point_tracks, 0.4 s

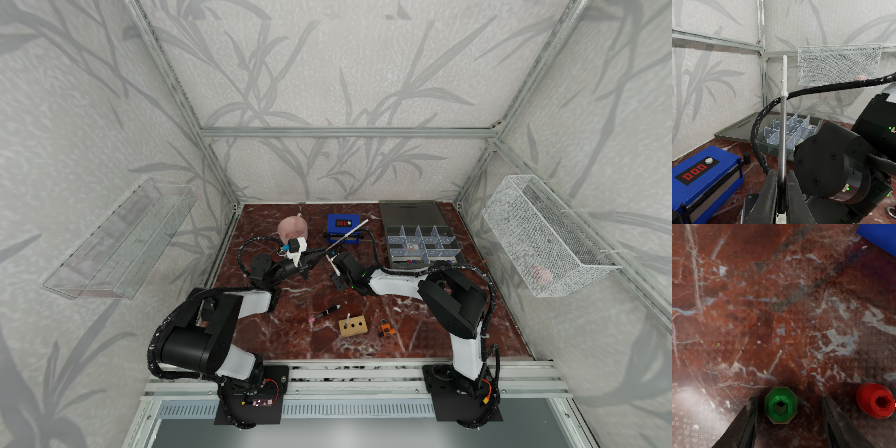R 5 200 849, -37 11 92, 79 -48 37, 43. L -40 89 679, 91 -37 16, 39 71 -58, 6. Camera 798, -1 -63 -77
0: (350.3, 278.1, 0.738)
1: (331.0, 278.8, 0.838)
2: (343.5, 269.7, 0.861)
10: (287.7, 267.2, 0.660)
11: (325.0, 255.1, 0.672)
12: (322.1, 248.7, 0.687)

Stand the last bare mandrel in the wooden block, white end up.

0: (354.8, 271.9, 0.703)
1: (333.0, 275.2, 0.797)
2: (346.0, 265.7, 0.824)
10: (287.7, 267.3, 0.660)
11: (324.7, 254.4, 0.673)
12: (322.4, 249.4, 0.685)
